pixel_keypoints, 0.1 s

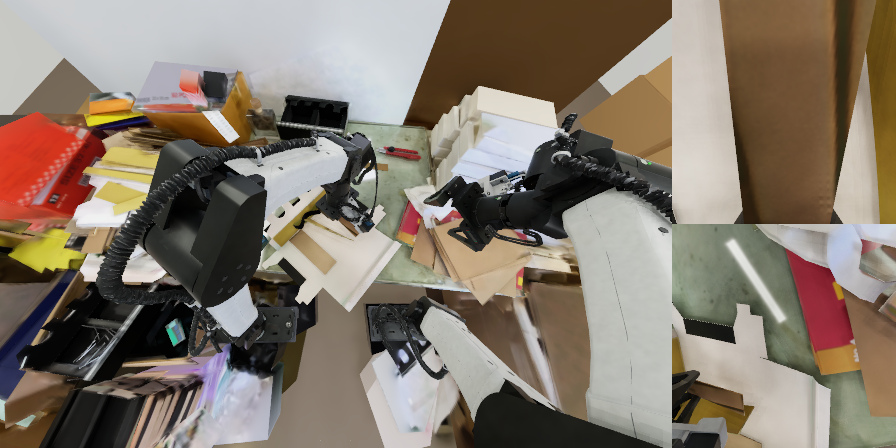R 237 -18 422, -29 2 96, 67 72 19, 93. L 4 -32 562, 0 37 93, -68 68 -27, 29. Camera 547, 1 -38 -92

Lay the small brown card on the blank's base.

R665482500589458499619516502 L500453523496490521504477517
